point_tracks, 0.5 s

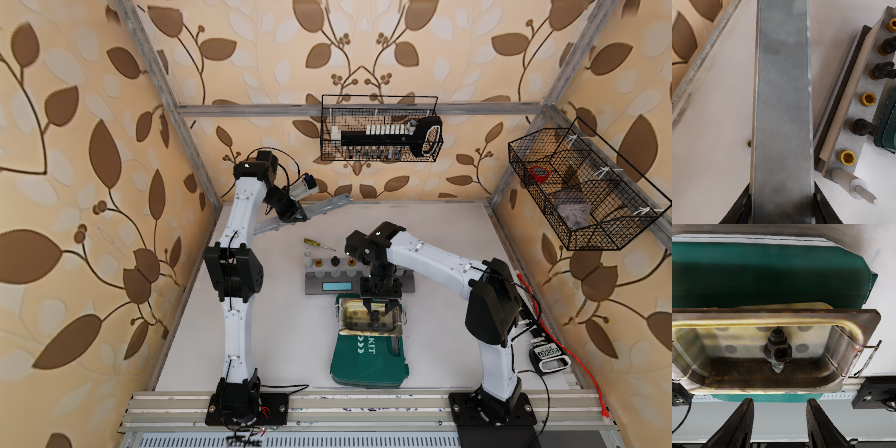R 113 231 790, 1 83 55, 100 2 -4, 40. L -106 -29 908, 53 38 75, 42 66 -63, 38. Camera 879, -1 -67 -75
0: (381.4, 277.0, 0.723)
1: (366.7, 309.2, 0.791)
2: (389.2, 309.9, 0.789)
10: (275.2, 197.3, 0.818)
11: (305.2, 220.8, 0.890)
12: (298.8, 208.9, 0.926)

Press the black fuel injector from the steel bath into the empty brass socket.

0: (378.7, 278.6, 0.757)
1: (364.5, 310.8, 0.820)
2: (386.5, 312.0, 0.817)
10: (275.2, 197.3, 0.817)
11: (303.1, 216.8, 0.902)
12: (300.9, 212.7, 0.914)
